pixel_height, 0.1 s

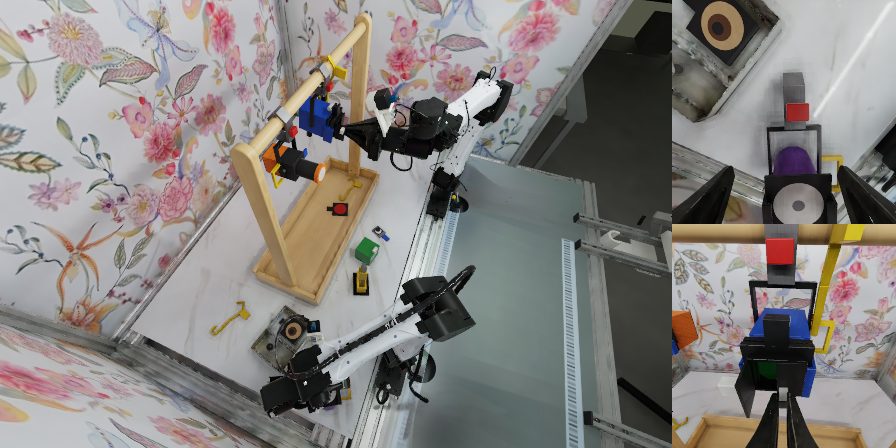R 28 451 580, -94 1 35, 35 -3 94, 7. L -46 793 96, -2 98 17, 99 -1 13, 90. Camera 883, -1 83 56, 100 1 0

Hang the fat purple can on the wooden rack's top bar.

R352130431500476500496 L320373090500500500501
